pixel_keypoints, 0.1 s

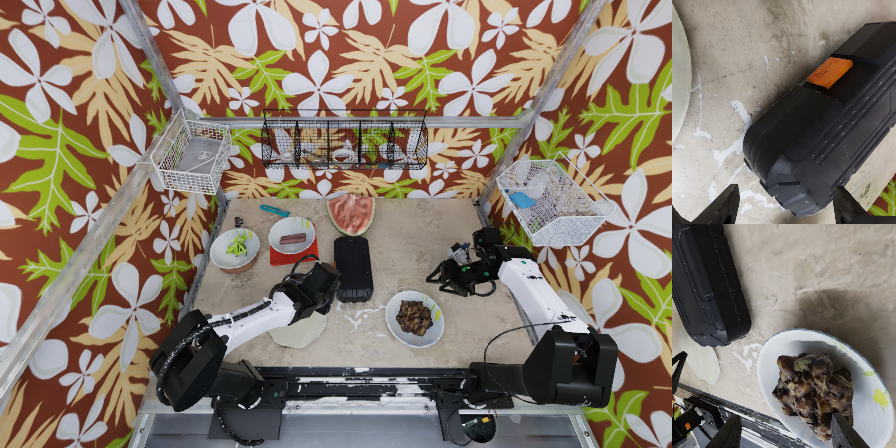R 297 177 812, -54 38 75, 80 52 30, 53. L -15 208 867, 30 8 95, 37 -93 -4, 53. Camera 904, -1 -63 -78

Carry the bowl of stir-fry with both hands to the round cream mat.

R640586496595595491610608492 L488616487508594485498621486
